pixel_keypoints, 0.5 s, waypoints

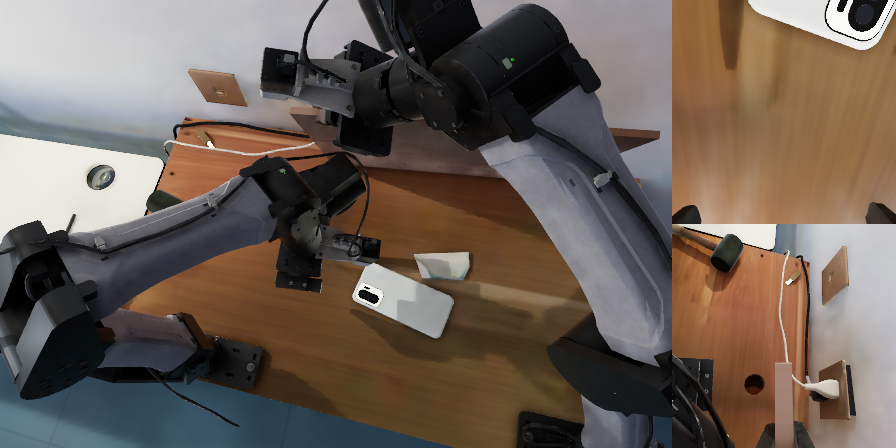R -13 -129 474, -56 -6 83, 12 -99 1, 9. L -43 56 675, 7 37 93, -12 93 -36, 91. Camera 712, -11 -33 -94

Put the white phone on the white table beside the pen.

R557305500488352500490322500 L557579476540650490567555475
